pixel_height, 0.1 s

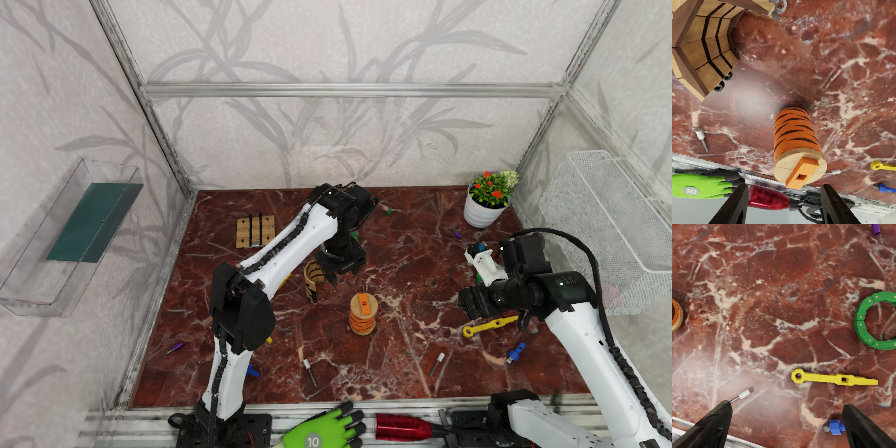R 322 703 360, -14 90 41, 94 -1 35, 77. L 22 711 416, 12 99 -8, 86 -7 50, 50. Camera 885, 0 78 63, 100 -1 0

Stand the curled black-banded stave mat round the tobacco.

R478297182500500500499 L333272180489477490541
